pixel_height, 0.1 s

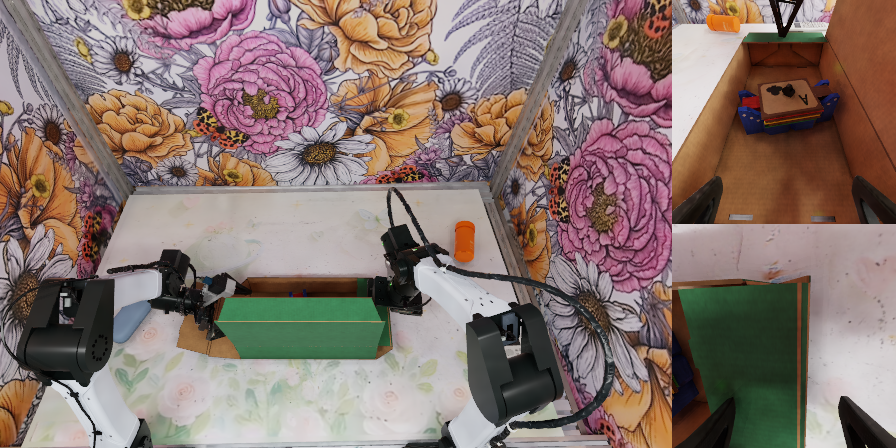R 112 816 423, -20 97 13, 98 20 -3, 74. L -214 816 414, 92 38 0, 1 0 -100, 91. Camera 897, 0 77 63, 100 0 0

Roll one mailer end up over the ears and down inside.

R385302081508497516499 L244310081500500500501
